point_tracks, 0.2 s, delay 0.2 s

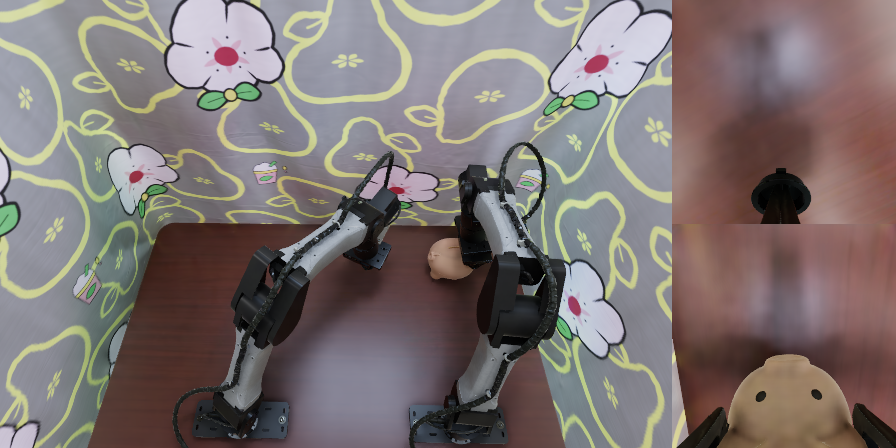R 331 64 915, 24 52 82, 1 85 -53, 81. L 80 95 925, 14 45 88, 87 37 -33, 1. Camera 908, -1 -55 -84
0: (474.1, 225.1, 0.816)
1: (467.1, 232.5, 0.942)
2: (475.5, 269.1, 0.888)
10: (364.8, 242.4, 0.819)
11: (372.0, 263.9, 0.922)
12: (364.5, 260.5, 0.929)

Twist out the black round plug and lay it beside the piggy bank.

0: (474.0, 228.2, 0.823)
1: (472.4, 239.0, 0.940)
2: (479.5, 268.6, 0.894)
10: (370.1, 242.7, 0.833)
11: (372.7, 266.9, 0.933)
12: (365.5, 263.5, 0.938)
